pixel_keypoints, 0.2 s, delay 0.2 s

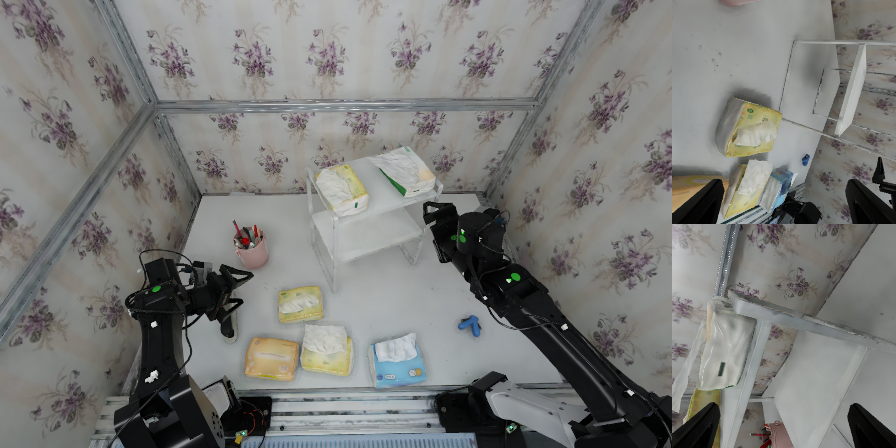R 233 -7 725, -15 -49 86, 42 75 51, 92. L -236 164 776, 62 -6 78, 42 -82 -39, 86. Camera 874, 1 -64 -77

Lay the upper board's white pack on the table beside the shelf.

R625528481595449462605506484 L361614500414571498402619502
